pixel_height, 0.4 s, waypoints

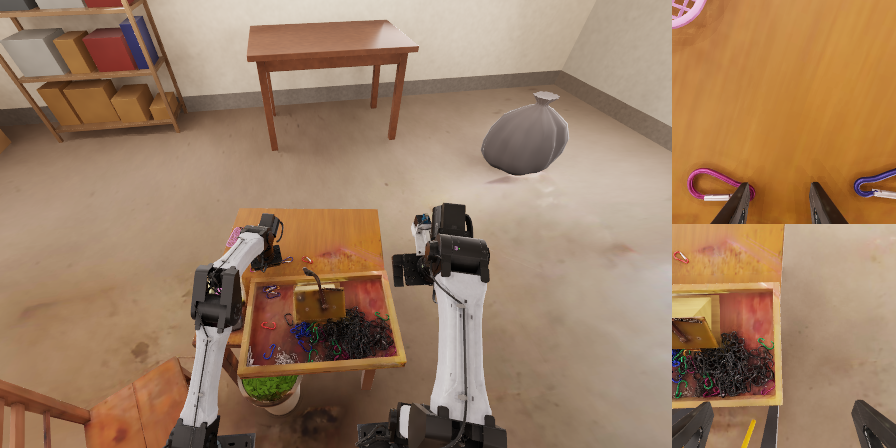R 188 574 400, -3 88 48, 100 1 4, 95. L -250 874 646, -14 95 29, 95 5 30, 42. Camera 876, 0 72 70, 100 0 0

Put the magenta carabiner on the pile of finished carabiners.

R418273302 L267261033498509496501
